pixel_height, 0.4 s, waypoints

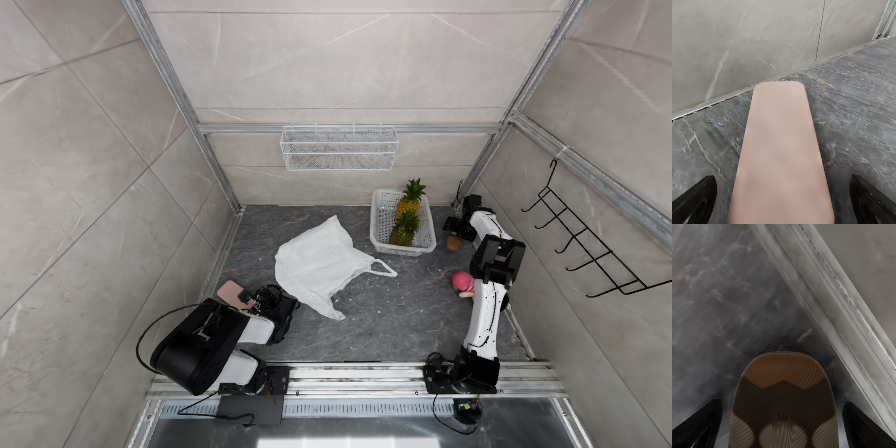R 569 788 609, 22 92 33, 83 0 -56, 85. L -314 766 269, -79 35 50, 54 2 84, 92. Camera 802, 0 76 65, 100 0 0

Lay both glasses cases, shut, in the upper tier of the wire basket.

R461226068512500495501 L250305016501500498501
